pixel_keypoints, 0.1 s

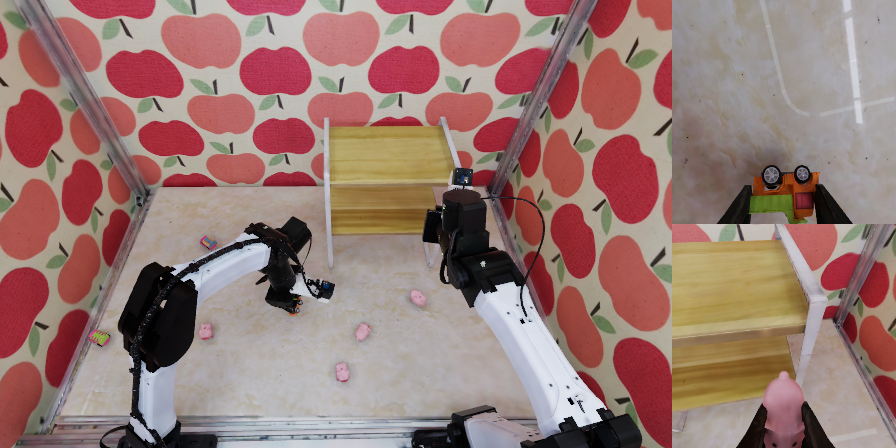R 229 -25 762, 14 -41 90, 99 12 -10, 23. L -102 191 906, 18 66 73, -22 75 -62, 45. Camera 890, 0 -63 -78

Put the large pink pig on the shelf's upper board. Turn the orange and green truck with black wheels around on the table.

R615507453597468460615470461 L448573479451627491459596485
